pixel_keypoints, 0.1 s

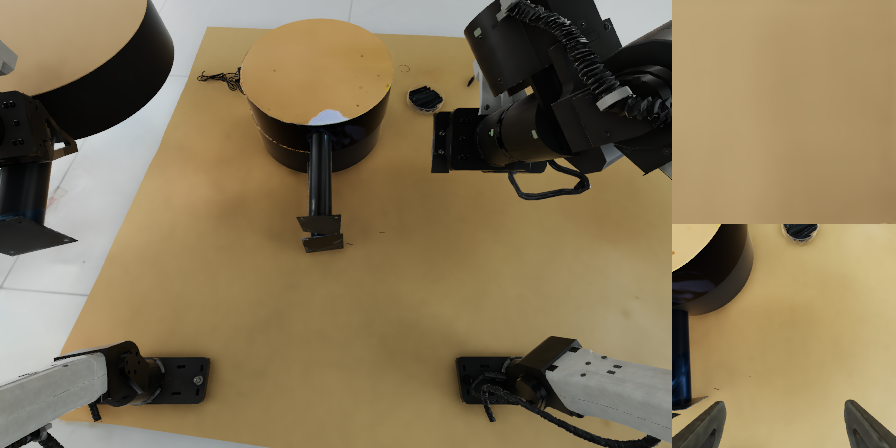R 177 -100 405, 3 -12 99, 100 1 -3, 80. L -372 -100 390, -7 -5 100, 98 -17 6, 39. Camera 572, -1 -41 -91

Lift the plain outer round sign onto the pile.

R681366500591390500669390500 L120310478224343476208345483
